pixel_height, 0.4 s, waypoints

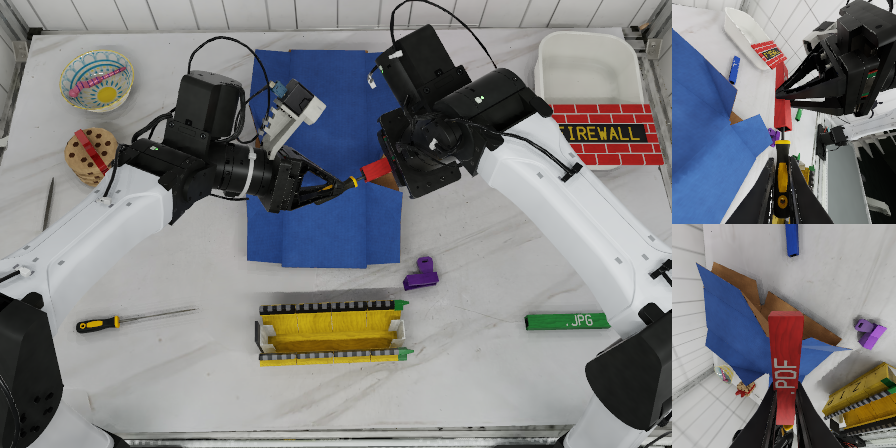R 80 651 376, -19 92 34, 39 39 -83, 19. L -6 655 342, 91 42 3, 32 -65 -69, 15. Camera 846, 0 91 40, 100 0 0

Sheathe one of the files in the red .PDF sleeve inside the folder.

R376166200498494508481 L351169204509501496485
